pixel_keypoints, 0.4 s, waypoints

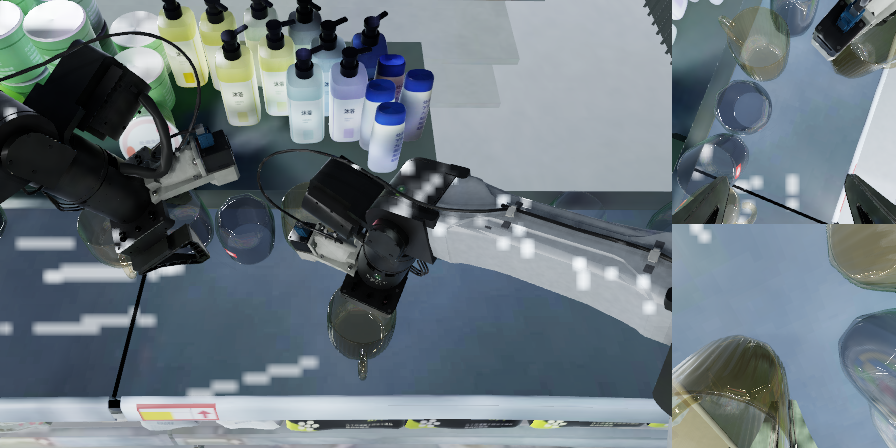R 45 85 676, -9 41 91, 40 -82 41, 9. L -168 3 590, 43 33 84, 37 78 -50, 83. Camera 709, 2 -49 -87

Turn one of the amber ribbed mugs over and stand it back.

R573495381549566405556545400 L353378602405511599377410590
